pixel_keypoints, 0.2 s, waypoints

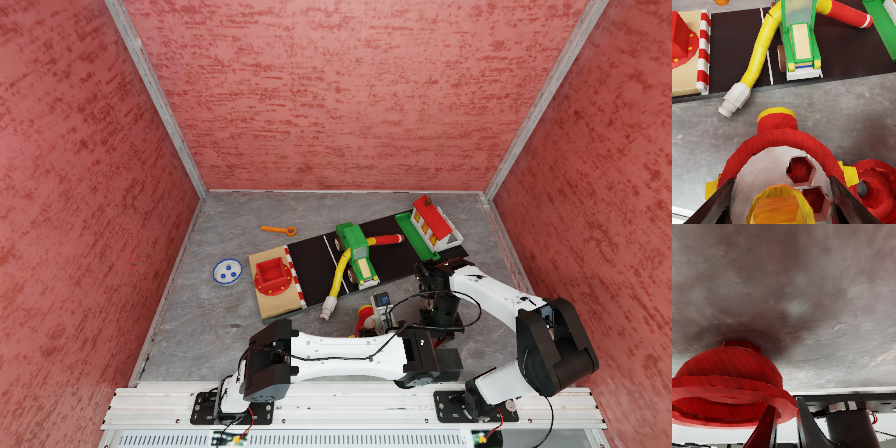R 267 319 817, -2 86 51, 100 4 -2, 13. L 99 250 728, -16 -10 98, 98 -16 14, 65. Camera 886, 1 -63 -78

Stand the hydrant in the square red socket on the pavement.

R608627488595674489603674490 L557691487549650485532655494
